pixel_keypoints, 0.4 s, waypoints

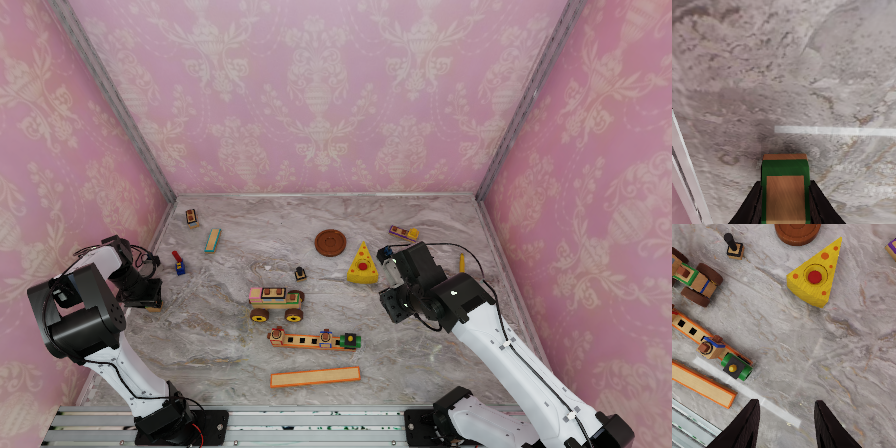R 127 170 733, -24 22 95, 87 -38 31, 42. L -526 231 918, 1 64 77, 100 -3 2, 30. Camera 872, -1 -64 -77

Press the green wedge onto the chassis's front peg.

R580610499543620498568600501 L293582477322614479307614479
